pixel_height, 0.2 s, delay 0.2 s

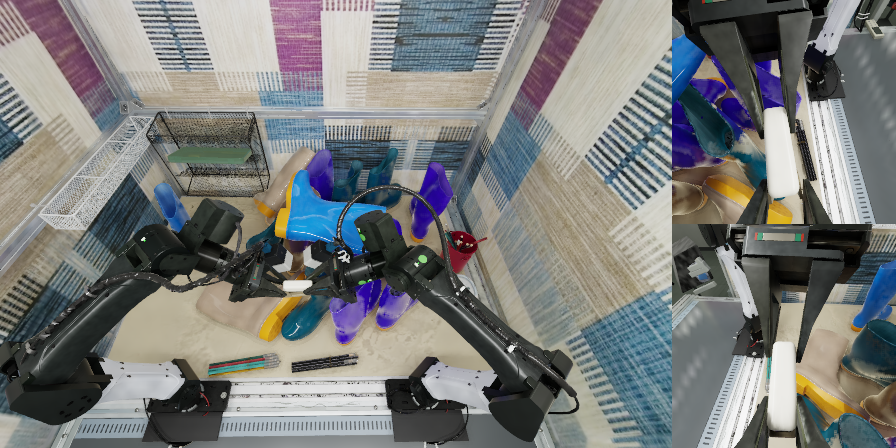R -52 536 278, -91 40 -11, -11 2 99, 19. L -110 533 274, 76 65 -5, -5 -1 -100, 23. Camera 868, 0 77 64, 100 -1 0

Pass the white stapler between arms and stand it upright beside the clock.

R310286335501499501491 L282287335500500500490
